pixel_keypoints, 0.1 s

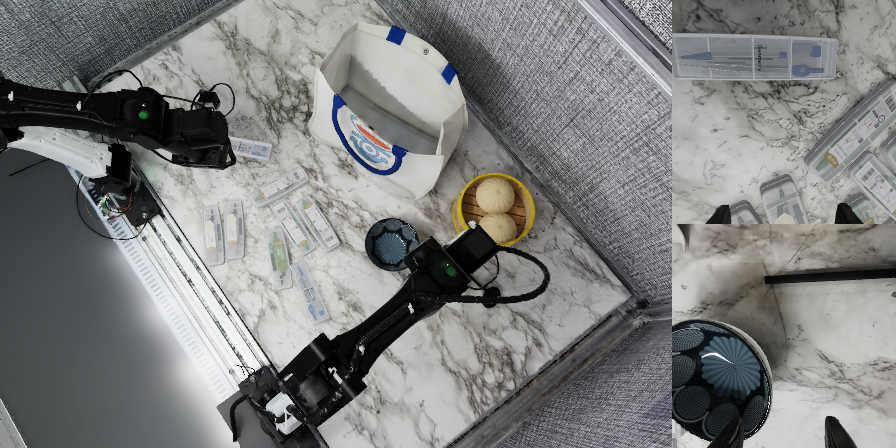R 178 81 1065, 3 -4 100, 61 79 1, 40. L -241 -134 1124, 31 14 94, 94 9 -32, 54. Camera 1167, 0 -26 -97

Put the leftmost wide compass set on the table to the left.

R599564515571545512585579513 L348396492388430499356434486
